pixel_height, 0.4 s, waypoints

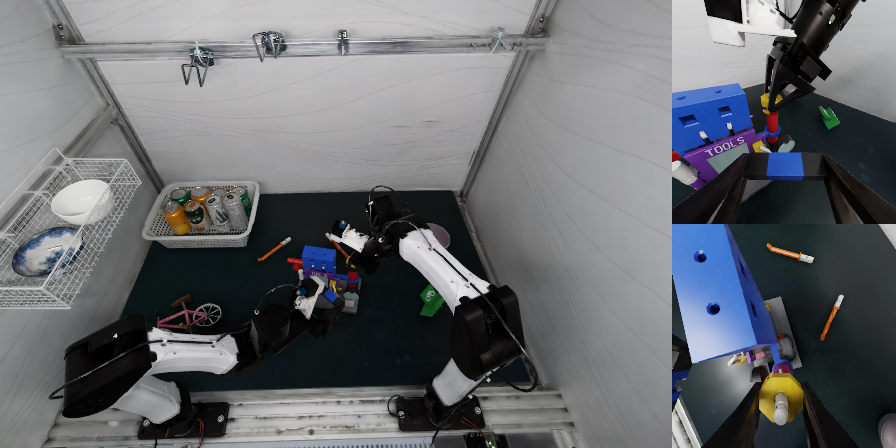R 45 711 473, -47 85 24, 45 0 89, 38. L -21 715 370, 70 19 69, 71 -4 -70, 71. Camera 879, 0 76 65, 100 1 0

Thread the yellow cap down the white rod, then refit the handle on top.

R354263160499500499496 L329297164500500498489
